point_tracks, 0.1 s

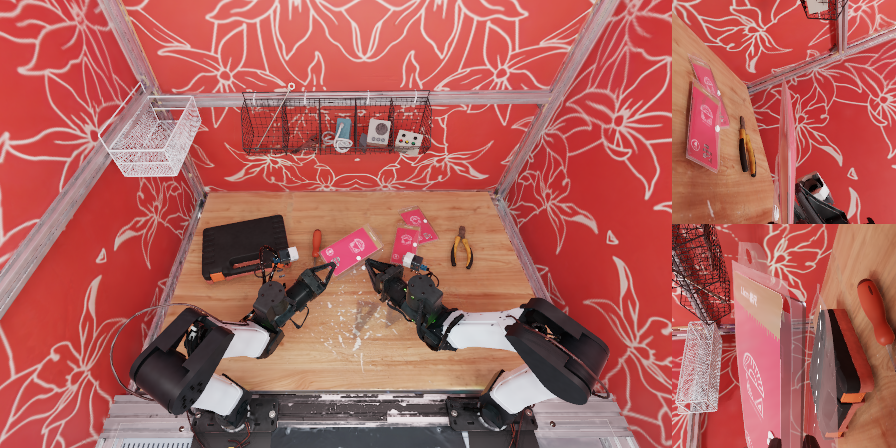R 91 107 834, -59 -55 60, 5 71 70, 11. L -15 112 814, 71 -56 43, 24 -38 -89, 9. Camera 875, -1 -64 -77
0: (402.7, 295.3, 0.762)
1: (370.5, 260.7, 0.823)
2: (370.2, 268.0, 0.844)
10: (295.0, 298.3, 0.762)
11: (331.6, 266.0, 0.801)
12: (329.1, 268.8, 0.827)

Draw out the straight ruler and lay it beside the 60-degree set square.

0: (402.7, 295.3, 0.762)
1: (370.5, 260.9, 0.823)
2: (370.2, 267.9, 0.844)
10: (294.7, 298.4, 0.760)
11: (331.7, 266.4, 0.798)
12: (329.3, 268.3, 0.821)
